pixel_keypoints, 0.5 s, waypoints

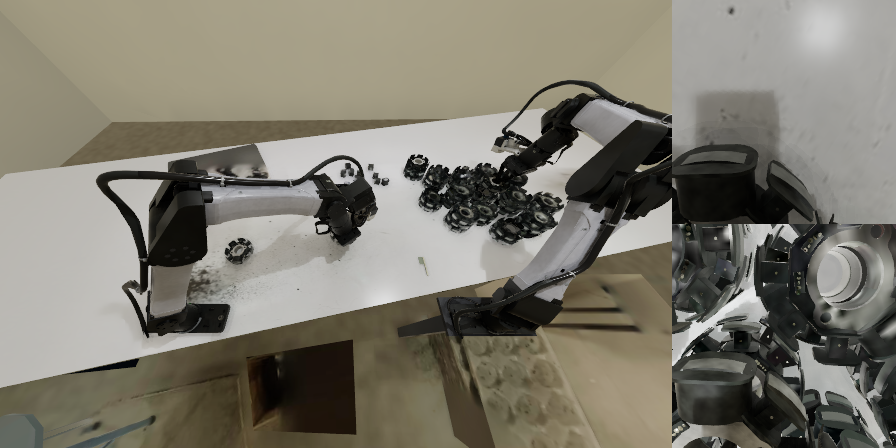R 581 -159 656, -6 42 91, 93 -30 19, 34. L 36 42 606, 23 41 88, 52 71 -47, 35. Camera 573, -1 -54 -84

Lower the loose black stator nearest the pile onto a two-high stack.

R694400529659438530663436519 L503501526512527536509520508
